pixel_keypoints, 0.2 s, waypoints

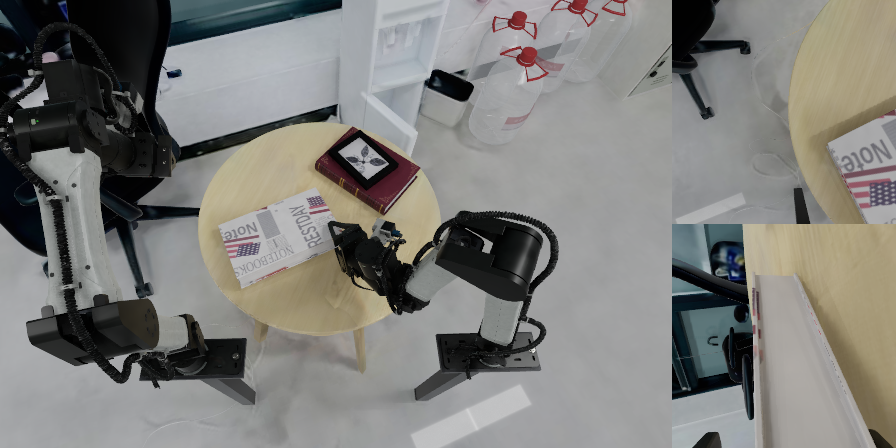R -2 24 950, -56 -51 65, 18 70 69, 59. L -339 -109 725, -2 0 100, 100 0 2, 94. Camera 899, 2 -49 -87

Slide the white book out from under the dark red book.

R532562490496503500505542499 L273389500342408500275408500
